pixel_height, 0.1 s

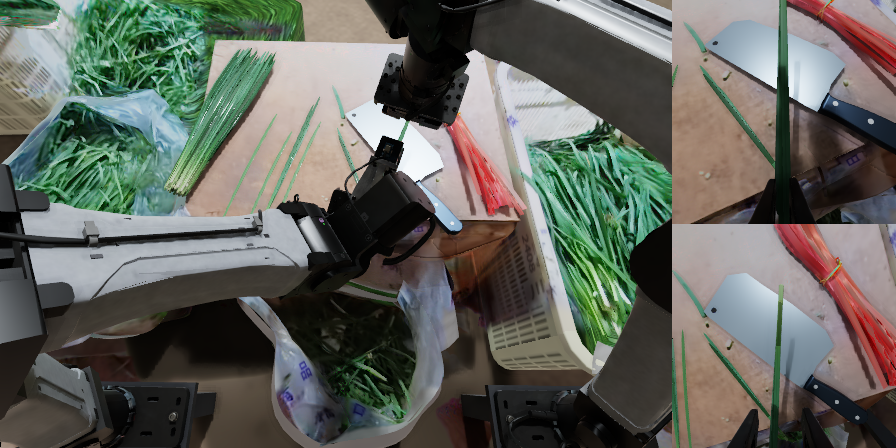R 112 414 360, 7 94 32, 94 4 -34, 32. L 60 496 256, 26 69 68, 92 4 -38, 11. Camera 561, 0 91 41, 100 0 0

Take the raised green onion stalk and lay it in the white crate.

R411107157506502500501 L379194085506497494498
